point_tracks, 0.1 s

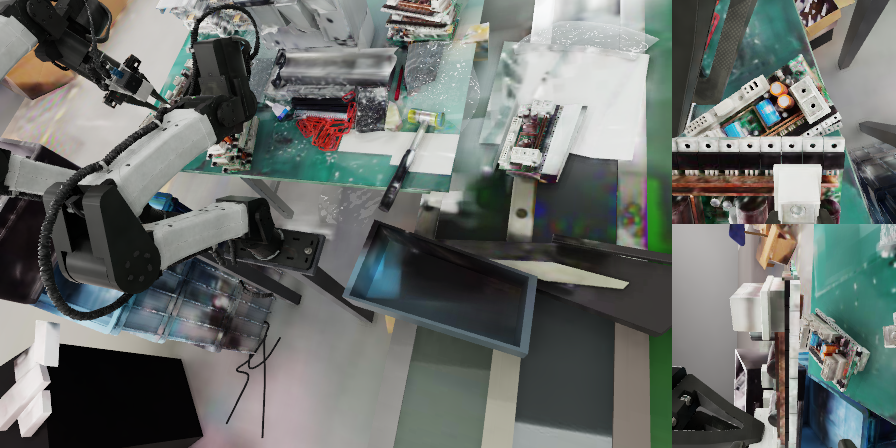R -270 -251 763, -62 -32 72, 62 37 70, 42. L -349 -235 780, 69 41 60, -48 88 -4, 15. Camera 668, -32 -38 -87
0: (223.2, 100.8, 0.677)
1: (183.8, 85.7, 0.742)
2: (211.1, 104.5, 0.785)
10: (97.9, 67.4, 0.708)
11: (157.0, 113.8, 0.779)
12: (165.8, 98.6, 0.781)

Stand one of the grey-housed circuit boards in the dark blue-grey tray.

0: (223.2, 101.0, 0.677)
1: (183.7, 85.8, 0.742)
2: (211.1, 104.6, 0.785)
10: (98.0, 67.6, 0.709)
11: (159.0, 110.7, 0.780)
12: (163.9, 102.0, 0.780)
